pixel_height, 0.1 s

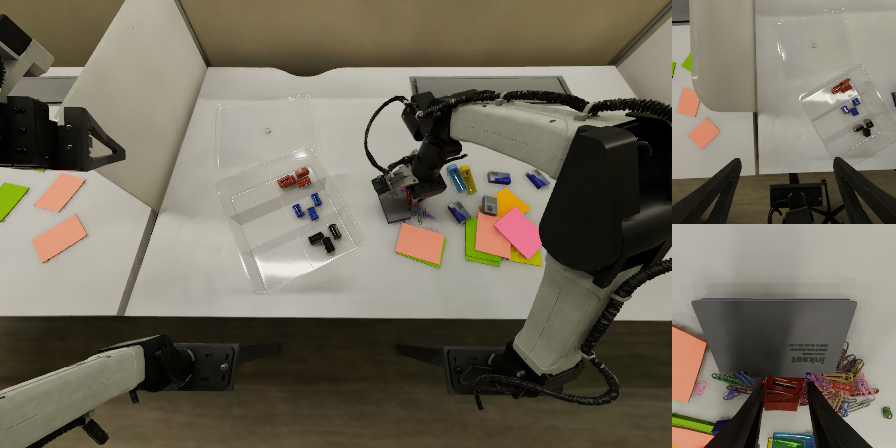R 188 535 324, 0 100 -1, -25 1 97, 44. L -340 257 222, 3 89 46, 100 -1 -4, 94. Camera 554, -1 91 41, 100 1 0

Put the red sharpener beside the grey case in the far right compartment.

R415195014497500500501 L080152296500500500500
